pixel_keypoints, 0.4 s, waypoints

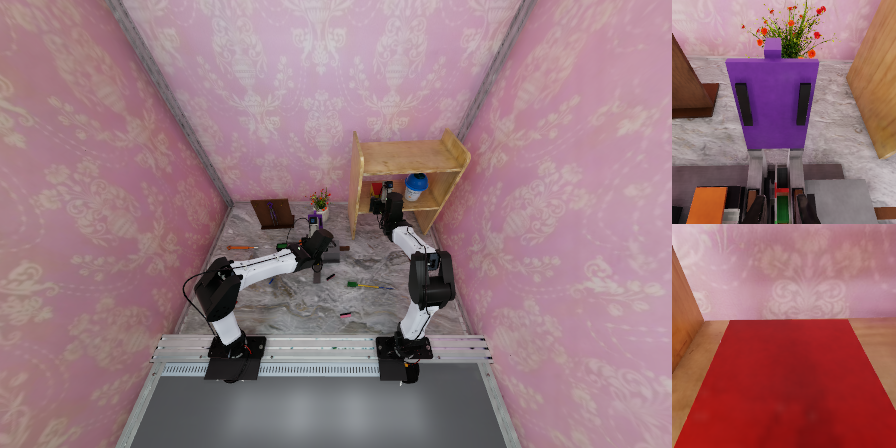R 203 -118 923, -5 -58 81, 100 -4 4, 76. L -86 52 887, -3 -36 93, 100 -5 1, 19. Camera 898, 0 -62 -79

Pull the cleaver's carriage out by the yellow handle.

R551482500535462500554460500 L477560471486545483473546481
